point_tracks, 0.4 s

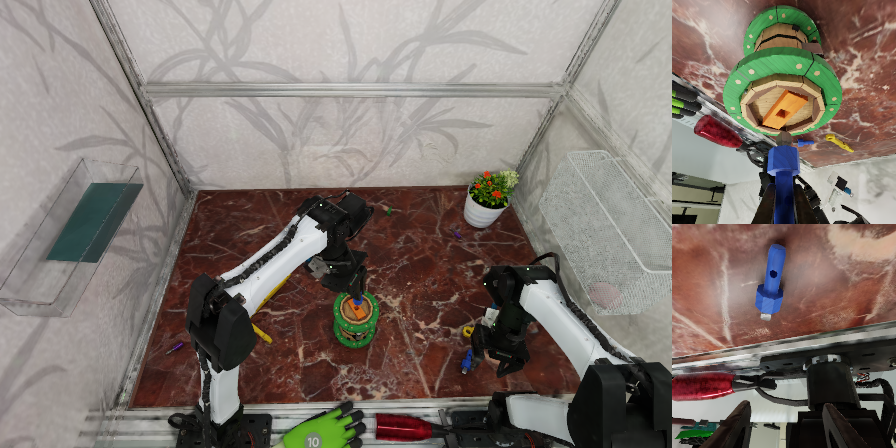R 332 317 755, -16 87 47, 96 24 -12, 50. L 48 154 767, 38 73 57, 50 -68 54, 12. Camera 885, 1 -63 -78
0: (508.9, 328.9, 0.698)
1: (471.2, 363.9, 0.759)
2: (503.7, 373.3, 0.750)
10: (337.6, 257.0, 0.698)
11: (360.9, 287.8, 0.776)
12: (354.3, 298.9, 0.759)

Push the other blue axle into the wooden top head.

0: (503.7, 328.9, 0.713)
1: (464.0, 350.4, 0.798)
2: (494.0, 366.9, 0.778)
10: (337.6, 257.0, 0.698)
11: (359.7, 289.8, 0.772)
12: (355.5, 296.8, 0.762)
